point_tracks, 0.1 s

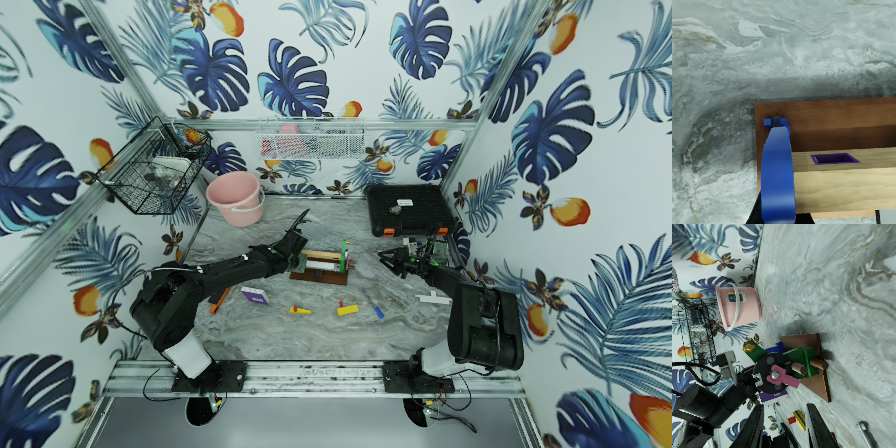R 169 121 796, -79 -14 59, 29 76 58, 31. L -148 139 838, 7 14 99, 99 12 -9, 13. Camera 808, 0 -63 -78
0: (416.5, 266.1, 0.725)
1: (381.6, 252.6, 0.781)
2: (384.0, 262.2, 0.811)
10: (287.8, 261.6, 0.720)
11: (301.1, 261.4, 0.837)
12: (292.8, 260.2, 0.840)

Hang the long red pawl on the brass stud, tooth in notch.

0: (420.3, 266.3, 0.722)
1: (385.8, 254.3, 0.790)
2: (390.7, 262.0, 0.821)
10: (287.4, 261.5, 0.721)
11: (298.8, 260.9, 0.838)
12: (293.7, 260.2, 0.840)
